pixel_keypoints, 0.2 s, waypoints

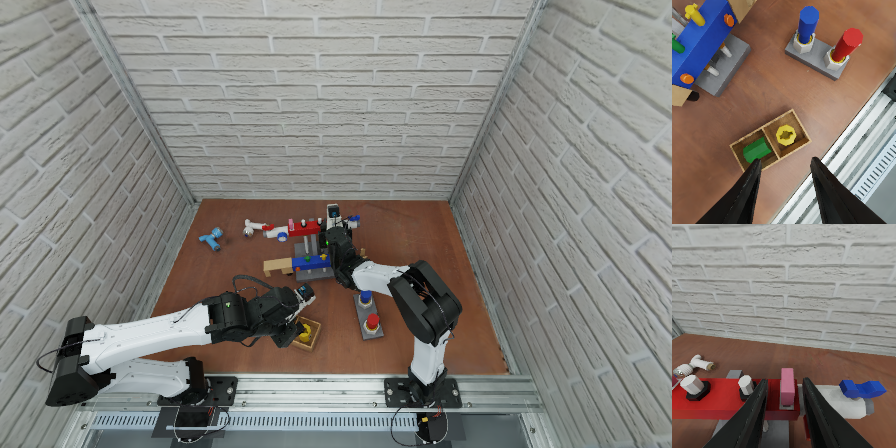R -14 -9 917, -14 -63 76, 99 -12 9, 34. L -110 264 747, 38 30 87, 65 59 -48, 49. Camera 889, 0 -64 -77

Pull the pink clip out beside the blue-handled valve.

R501533500489497499502494499 L433647500468663497451630502
